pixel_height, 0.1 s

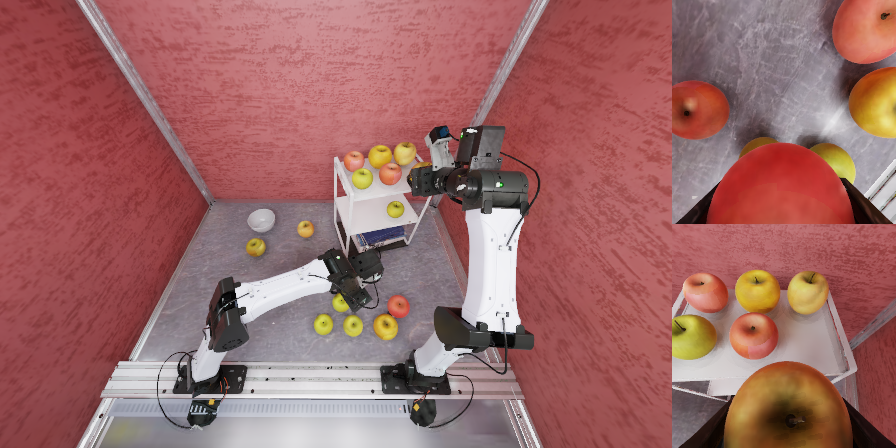R 236 357 464, -12 54 83, 98 -8 19, 72. L 65 676 268, 22 96 14, 53 0 -85, 73. Camera 799, 1 77 64, 100 -1 0

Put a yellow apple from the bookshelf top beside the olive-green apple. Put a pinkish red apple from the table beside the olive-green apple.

R412180437504497501459 L344286138504487494460
